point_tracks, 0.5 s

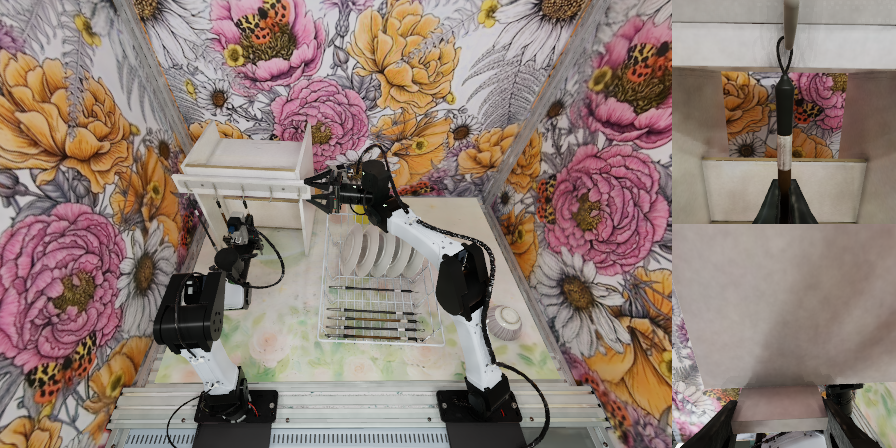R -74 -92 795, -99 -10 10, 1 66 75, 60. L -259 -16 868, 5 -87 49, 100 4 -3, 7. Camera 873, 0 -65 -76
0: (352.7, 194.2, 0.783)
1: (308.1, 179.1, 0.766)
2: (310.4, 200.9, 0.825)
10: (241.0, 255.6, 0.809)
11: (253.9, 218.9, 0.868)
12: (245.2, 218.5, 0.869)

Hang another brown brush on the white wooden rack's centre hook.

0: (352.7, 194.2, 0.783)
1: (308.2, 180.3, 0.769)
2: (310.2, 199.8, 0.822)
10: (241.1, 258.6, 0.803)
11: (256.2, 221.8, 0.863)
12: (243.9, 221.1, 0.864)
